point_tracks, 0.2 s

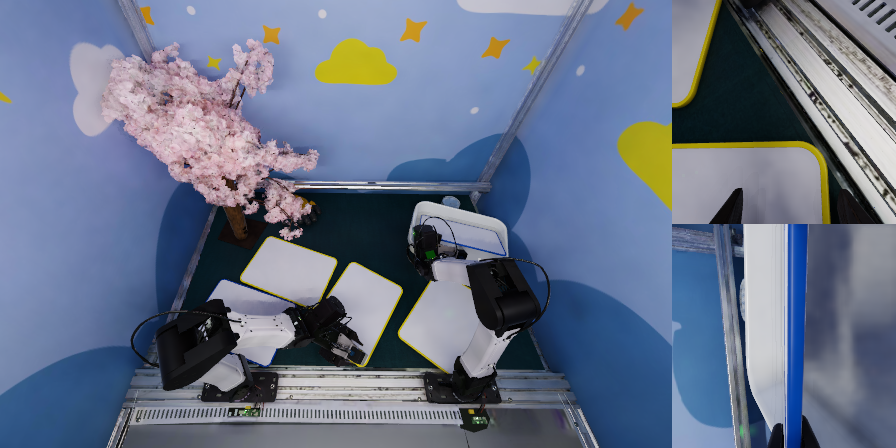R 348 46 986, 45 -34 82, -13 89 44, 7. L 52 371 790, 70 58 42, -50 81 -29, 56. Camera 888, 1 -63 -78
0: (426.3, 250.6, 0.887)
1: (433.4, 233.5, 0.980)
2: (431.3, 239.9, 0.992)
10: (324.5, 335.3, 0.740)
11: (347.7, 365.1, 0.779)
12: (360.3, 340.2, 0.801)

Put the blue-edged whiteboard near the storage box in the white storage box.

0: (425.1, 252.2, 0.894)
1: (432.5, 233.2, 0.985)
2: (429.0, 243.2, 1.003)
10: (324.5, 335.3, 0.740)
11: (347.6, 365.2, 0.779)
12: (360.4, 340.1, 0.801)
